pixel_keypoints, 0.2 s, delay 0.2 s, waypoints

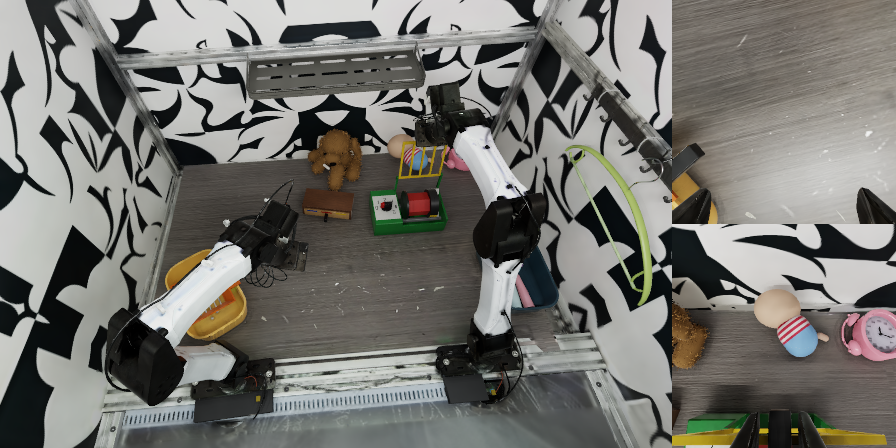R 253 -248 974, -3 -17 99, 100 -9 2, 22. L -131 80 875, 8 17 98, 99 11 -10, 85. Camera 940, -2 -56 -83

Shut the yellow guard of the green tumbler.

R604361501583367501595365500 L435541500470551499426544500
